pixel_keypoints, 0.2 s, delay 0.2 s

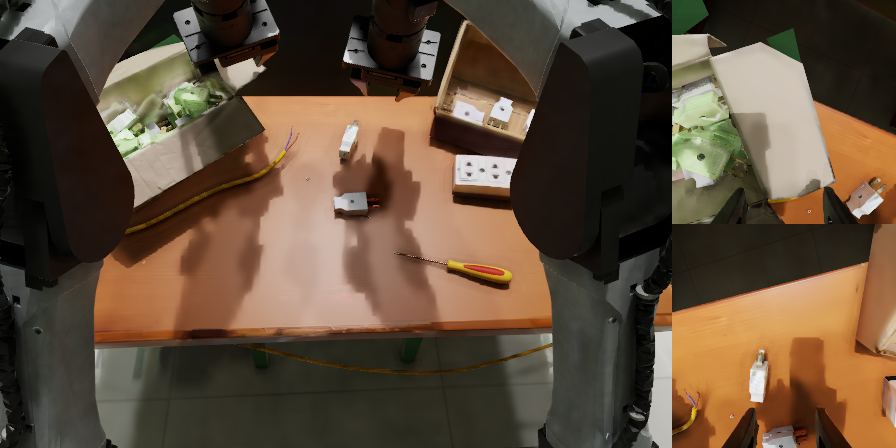R 61 -172 608, -2 27 96, 97 22 -4, 39. L -126 -201 598, -8 19 98, 91 -38 15, 50. Camera 564, 1 -46 -89

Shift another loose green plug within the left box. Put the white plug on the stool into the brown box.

R515244526490325522536343517 L289145480353223484306277479
